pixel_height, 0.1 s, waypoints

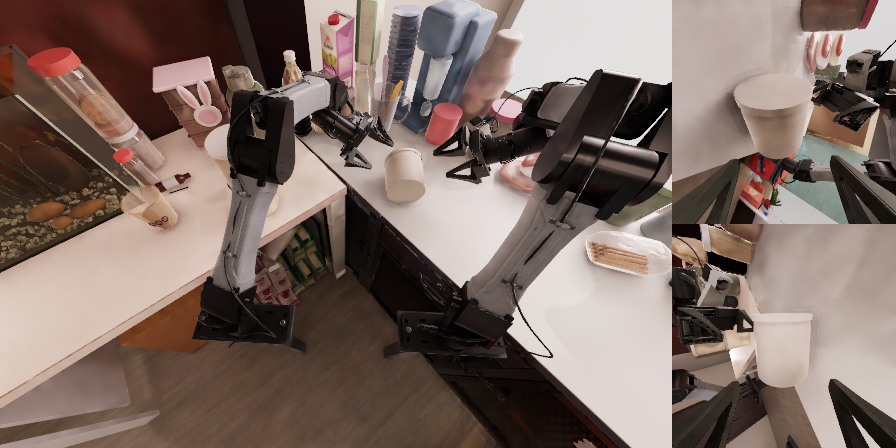R 264 447 443, -76 60 24, 61 79 -4, 92. L 101 452 487, 83 47 -31, 48 -88 -4, 92. Camera 563, -2 86 52, 100 3 0

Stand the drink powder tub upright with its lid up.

R446166112500500497501 L373154105500497503500
